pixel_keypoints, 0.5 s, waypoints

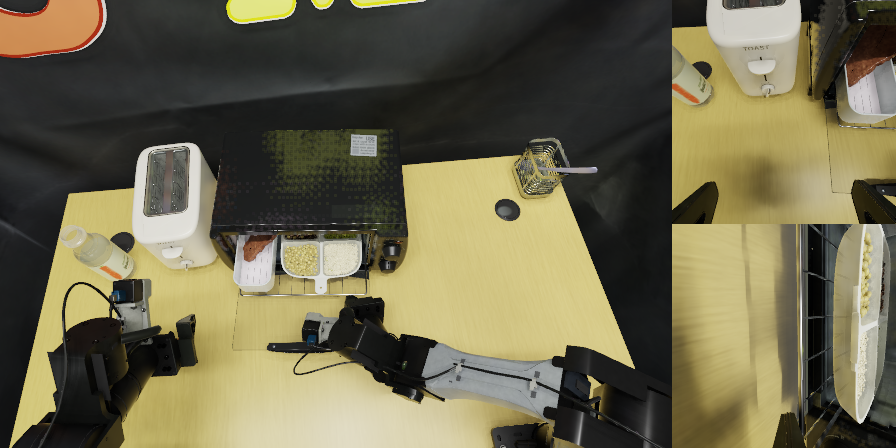R 30 150 785, -28 -39 88, 1 -92 -40, 1. L -276 158 634, -2 -32 95, 100 -5 0, 92. Camera 835, -1 -44 -90

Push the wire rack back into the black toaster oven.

R522608546502569541502552539 L292724500365645500292650500
